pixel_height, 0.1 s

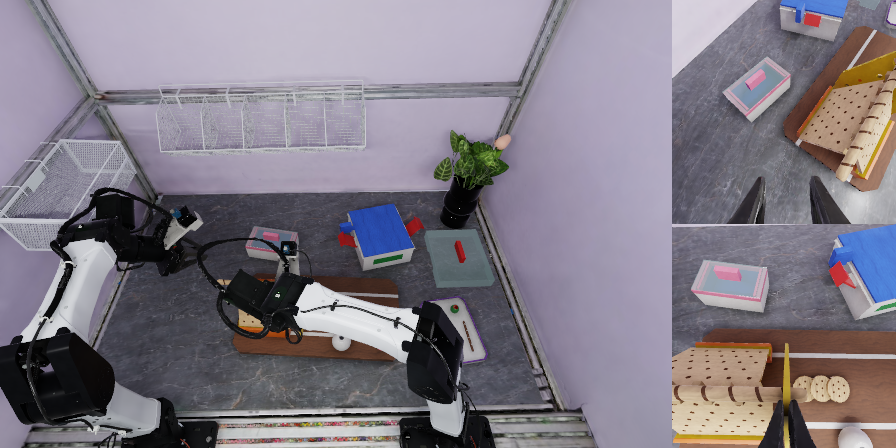R -98 698 394, 6 70 71, 100 -3 -5, 5. L -326 660 462, 61 68 41, 54 2 -84, 31. Camera 881, -1 77 64, 100 1 0

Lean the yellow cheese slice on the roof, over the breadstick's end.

R296289172497500491495 L199252222500500500501
